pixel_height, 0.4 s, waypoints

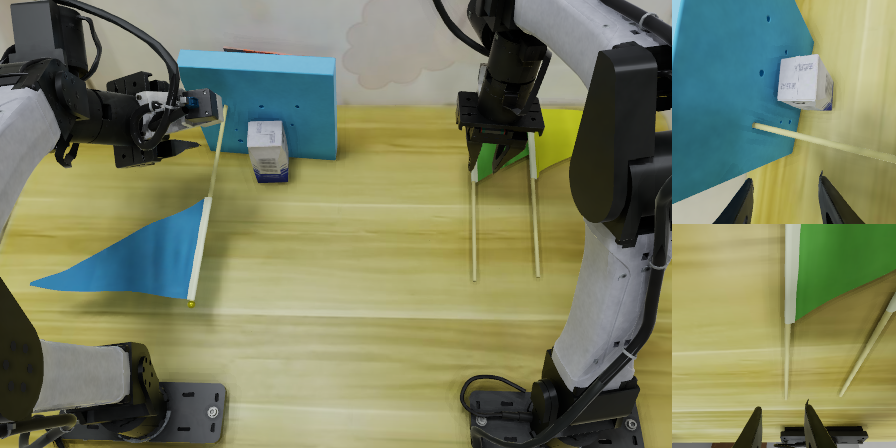R 189 635 399, -3 96 -26, 100 0 -10, 26. L -199 572 418, 49 75 44, 11 45 -89, 42. Camera 720, -1 90 44, 100 2 0

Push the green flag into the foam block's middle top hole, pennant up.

R475197011497500499501 L186127148500500500501
